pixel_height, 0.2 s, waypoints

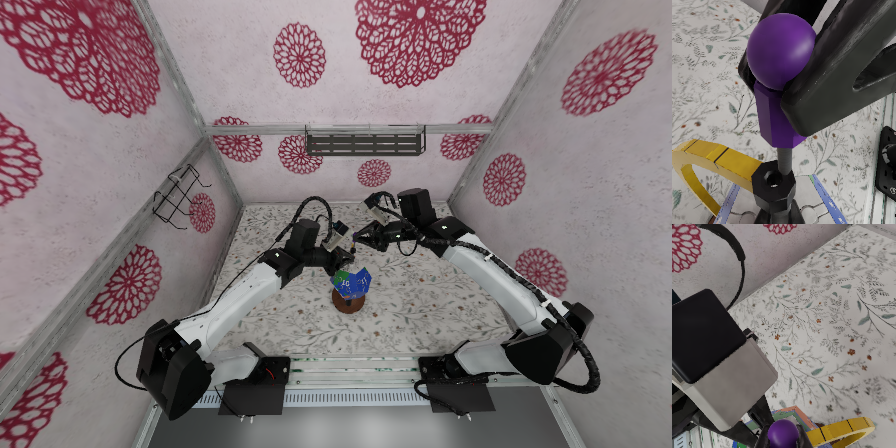R 63 488 355, -86 48 19, 40 38 83, 13. L 43 556 325, 84 48 24, 44 -34 -83, 9. Camera 799, 0 77 64, 100 0 0

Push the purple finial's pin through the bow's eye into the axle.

R357238305502499500487 L350258241500500500491
